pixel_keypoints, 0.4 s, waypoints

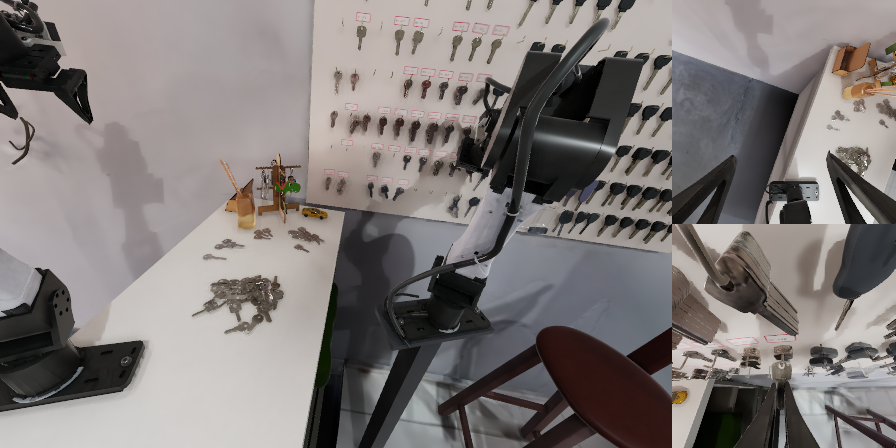R 348 -166 692, -3 3 100, 96 27 2, 6. L -461 -179 400, -20 52 83, 97 -3 25, 92. Camera 415, 11 -85 -52

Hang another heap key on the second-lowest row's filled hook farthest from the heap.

R652391500617408500632414500 L144202500
